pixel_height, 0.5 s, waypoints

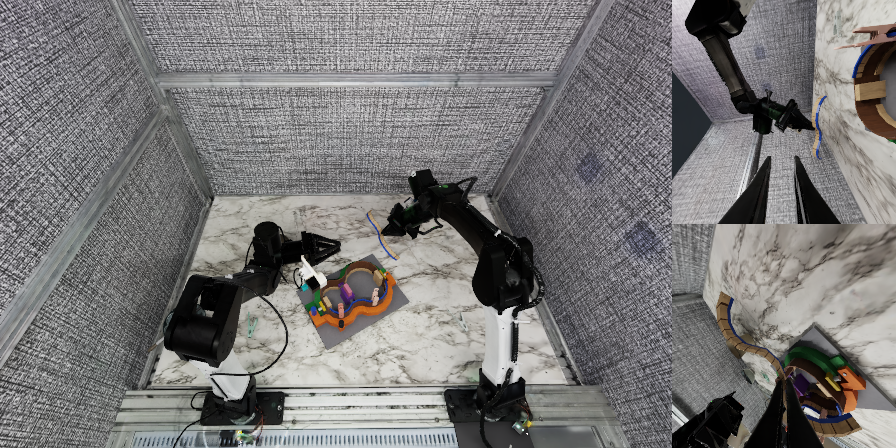R 152 733 577, -61 78 12, 70 60 -39, 2. L -3 661 470, 98 3 18, -5 99 13, 22. Camera 880, 0 77 64, 100 0 0

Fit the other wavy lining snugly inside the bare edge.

R375242216447515543498 L336247220500500500499
